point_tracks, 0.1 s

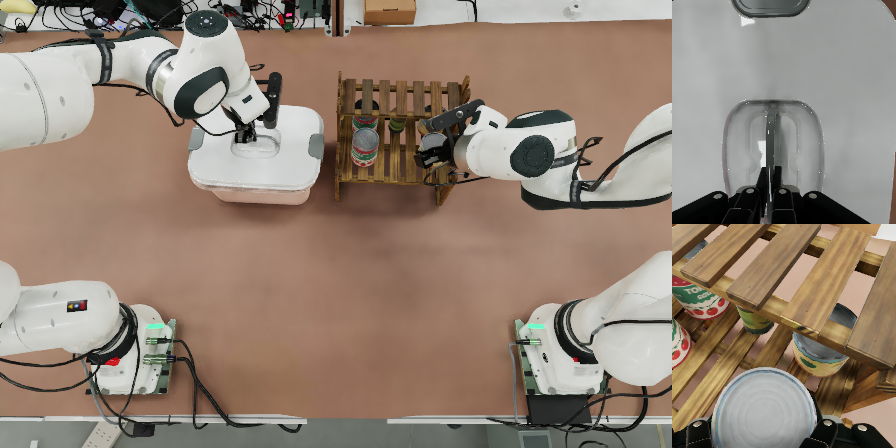R 231 -182 978, -25 -21 95, 89 -43 14, 67. L -208 -217 991, 1 33 95, -8 94 -32, 8. Camera 1063, -1 -33 -94
0: (457.0, 151.2, 0.865)
1: (415.3, 156.5, 0.972)
2: (445.8, 142.3, 0.984)
10: (240.1, 106.7, 0.877)
11: (250.9, 140.9, 0.986)
12: (252.6, 131.0, 0.995)

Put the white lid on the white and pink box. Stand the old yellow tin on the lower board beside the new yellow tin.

0: (457.5, 151.8, 0.865)
1: (423.2, 153.7, 0.976)
2: (439.5, 146.1, 0.982)
10: (238.9, 107.2, 0.877)
11: (250.1, 140.2, 0.987)
12: (251.3, 133.1, 0.993)
